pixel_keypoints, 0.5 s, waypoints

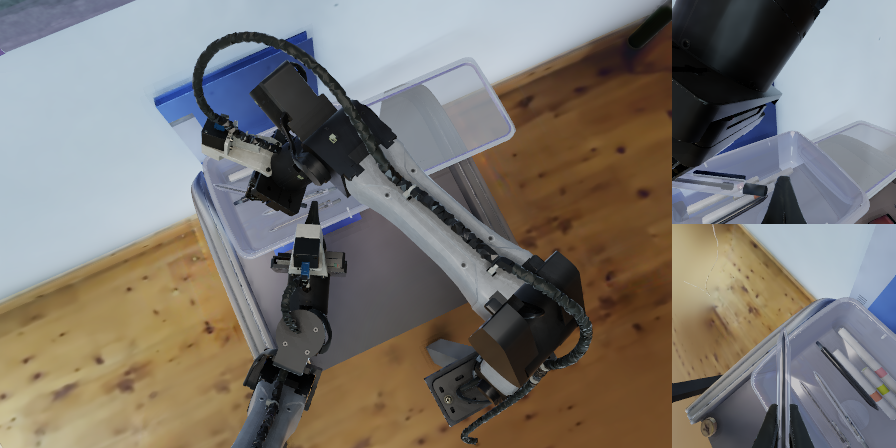R -113 -46 701, -61 26 75, 23 -85 48, 10. L -30 -19 703, 7 -98 19, 100 7 -1, 0. Camera 864, 0 -17 -98

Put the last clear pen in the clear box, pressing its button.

R467406498417459502422442495 L460603501470474500455474500
